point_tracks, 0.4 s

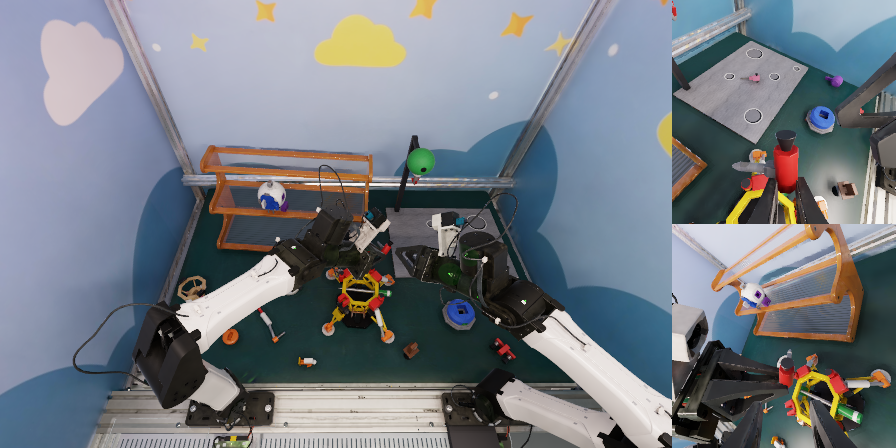R 156 65 694, -61 -27 74, 72 19 66, 34. L 102 72 736, 78 7 62, 48 56 -67, 14. Camera 882, 2 -64 -77
0: (454.4, 274.2, 0.605)
1: (398.9, 251.8, 0.676)
2: (412.8, 255.0, 0.712)
10: (339.7, 254.0, 0.662)
11: (383.4, 259.3, 0.725)
12: (375.0, 250.2, 0.748)

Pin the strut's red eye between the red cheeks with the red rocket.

0: (454.5, 274.3, 0.605)
1: (398.9, 251.9, 0.676)
2: (413.0, 255.1, 0.712)
10: (339.7, 253.6, 0.661)
11: (382.0, 256.5, 0.728)
12: (377.2, 251.1, 0.741)
